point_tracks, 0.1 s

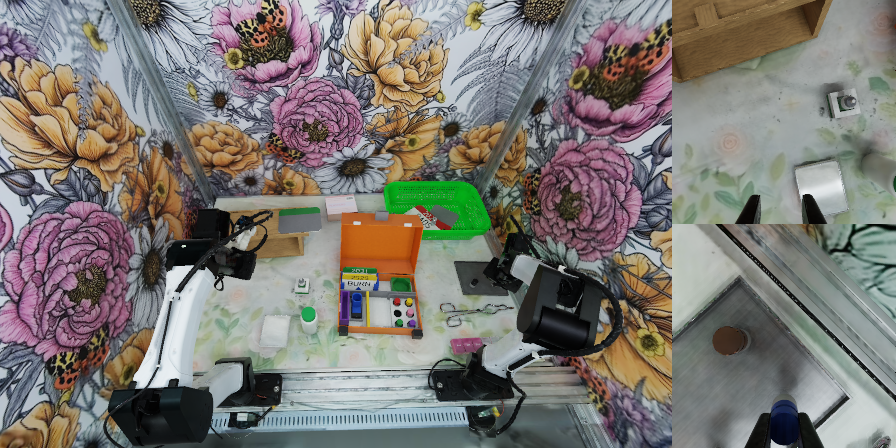R 534 182 931, 31 34 89, 72 52 -46, 17. L -235 109 752, 11 22 97, 97 18 -16, 26. Camera 881, 0 -65 -76
0: (506.8, 272.5, 0.825)
1: (493.3, 276.0, 0.940)
2: (504.4, 282.9, 0.923)
10: (225.0, 260.8, 0.636)
11: (255.2, 267.1, 0.748)
12: (239.4, 263.5, 0.756)

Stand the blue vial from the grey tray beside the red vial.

0: (504.9, 272.6, 0.790)
1: (492.7, 277.3, 0.902)
2: (498.9, 281.1, 0.893)
10: (225.0, 260.9, 0.636)
11: (255.2, 267.1, 0.748)
12: (239.4, 263.5, 0.756)
